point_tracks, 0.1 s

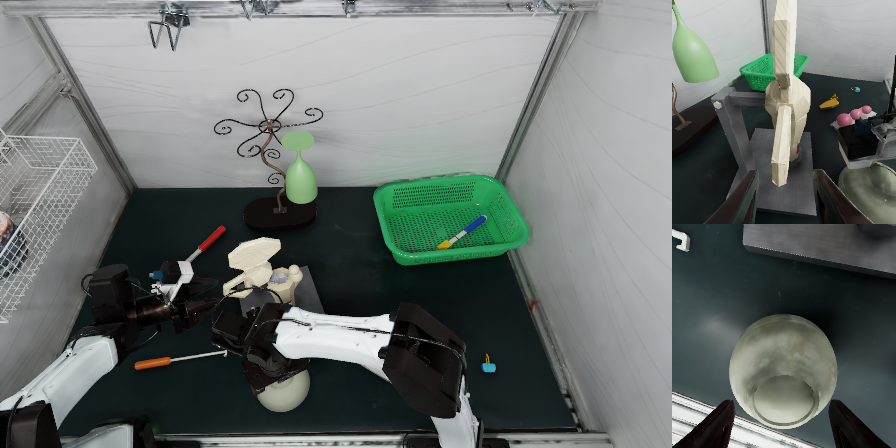R -118 304 796, -6 55 83, 87 -37 31, 73. L -249 141 795, 88 -21 43, 44 68 -58, 45. Camera 878, 0 -65 -76
0: (274.2, 356.6, 0.696)
1: (257.4, 383.2, 0.782)
2: (298.8, 361.0, 0.811)
10: (151.1, 310.5, 0.744)
11: (218.7, 305.7, 0.776)
12: (210.5, 280.7, 0.814)

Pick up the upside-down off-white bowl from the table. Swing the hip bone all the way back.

0: (276.4, 356.5, 0.705)
1: (259.4, 382.9, 0.791)
2: (300.2, 361.6, 0.819)
10: (156.9, 309.3, 0.751)
11: (223.5, 302.0, 0.788)
12: (213.7, 278.3, 0.824)
